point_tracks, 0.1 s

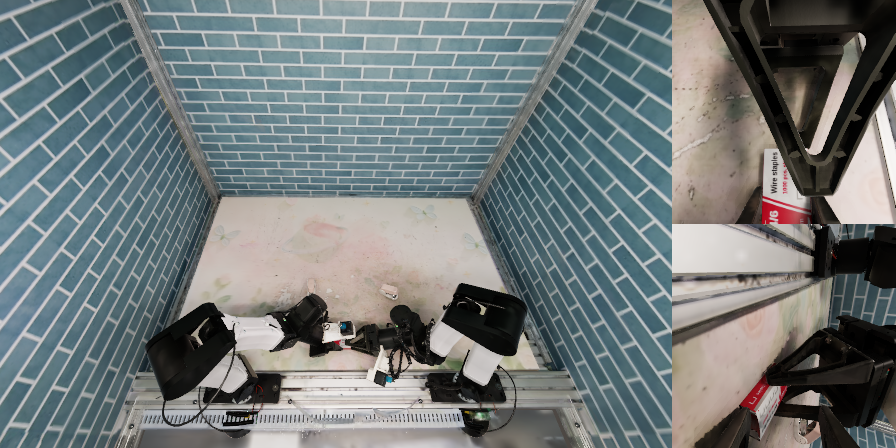R 47 354 812, -92 27 27, -38 -59 -72, 46. L 9 357 832, 68 47 56, 0 77 -64, 31. Camera 884, 1 -63 -77
0: (392.2, 338.2, 0.779)
1: (355.8, 347.5, 0.835)
2: (348.2, 341.3, 0.788)
10: (309.6, 332.9, 0.764)
11: (339.0, 351.8, 0.815)
12: (338.8, 334.1, 0.848)

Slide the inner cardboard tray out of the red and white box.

0: (388.0, 336.3, 0.781)
1: (351.8, 344.5, 0.839)
2: (344.2, 337.9, 0.793)
10: (309.8, 332.8, 0.763)
11: (339.4, 351.4, 0.815)
12: (339.2, 334.0, 0.847)
